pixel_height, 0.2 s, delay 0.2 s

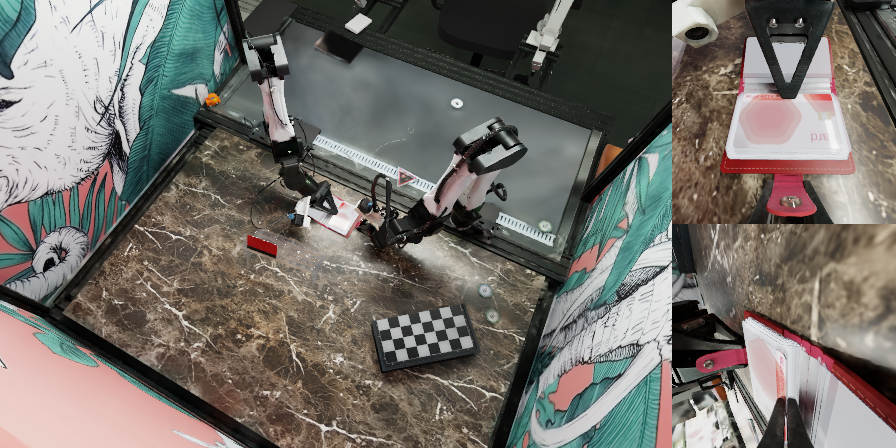R -13 1135 621, 70 59 -40, -51 80 31, 3. L 70 1137 572, -70 58 40, 49 -1 87, 21. Camera 1150, 0 89 45, 100 1 0

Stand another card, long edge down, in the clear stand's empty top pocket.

R323204022500500500497 L362226014501499500494
